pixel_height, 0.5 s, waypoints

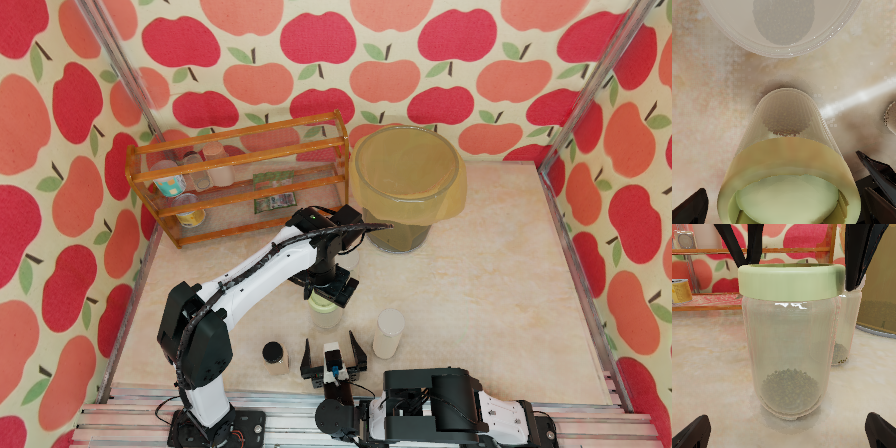R -31 860 271, -17 3 99, 99 -1 17, 96. L -44 775 354, -1 100 1, 87 1 -49, 95. Camera 919, -2 82 57, 100 2 0

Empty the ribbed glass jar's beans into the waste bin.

R330338059 L324292144499500499466
